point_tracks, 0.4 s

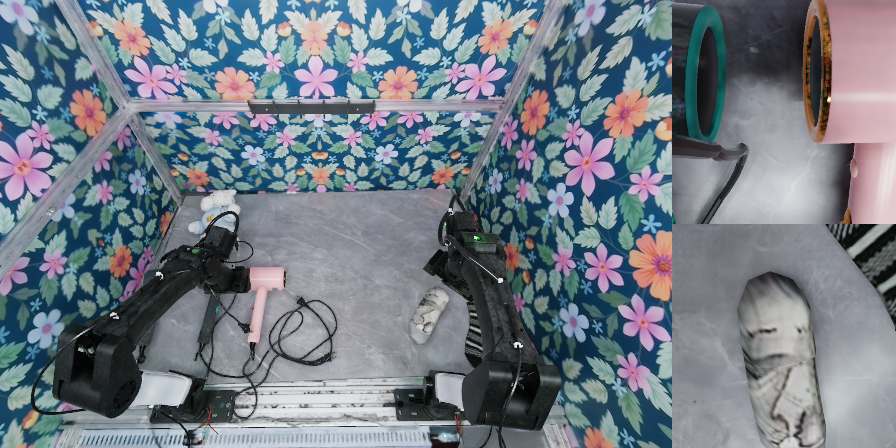R 299 153 771, 18 46 87, 72 54 -43, 89. L -287 179 846, 6 42 91, 100 -3 -5, 71. Camera 883, 1 -62 -78
0: (458.7, 267.5, 0.666)
1: (432.3, 269.8, 0.794)
2: (469.5, 296.0, 0.747)
10: (218.2, 275.8, 0.737)
11: (251.6, 286.2, 0.844)
12: (220.3, 286.9, 0.848)

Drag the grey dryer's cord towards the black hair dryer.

0: (458.8, 267.5, 0.666)
1: (432.1, 269.7, 0.795)
2: (469.6, 296.2, 0.747)
10: (201.1, 257.8, 0.738)
11: (239.8, 266.4, 0.844)
12: (209.9, 266.6, 0.857)
